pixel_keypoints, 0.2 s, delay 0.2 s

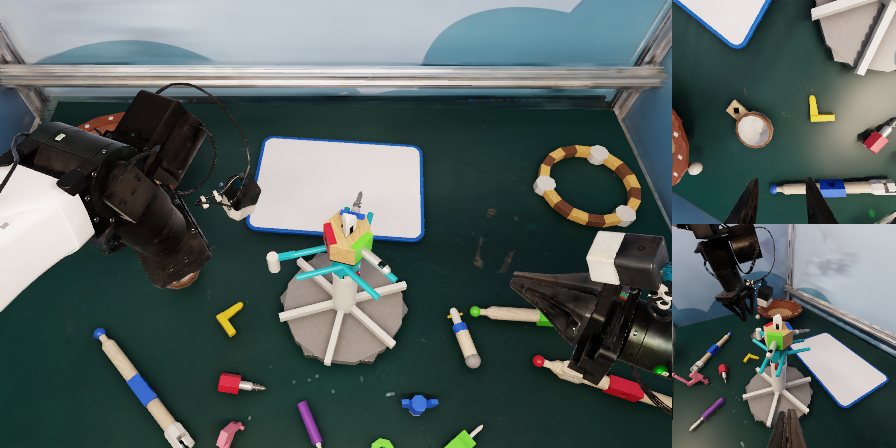R 186 60 480, -82 -36 45, 55 -72 42, 0. L -187 37 616, 3 32 95, 55 79 -28, 36. Camera 703, 1 -54 -84

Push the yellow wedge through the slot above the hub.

R825677500684605498694577502 L337520612381600577357555586
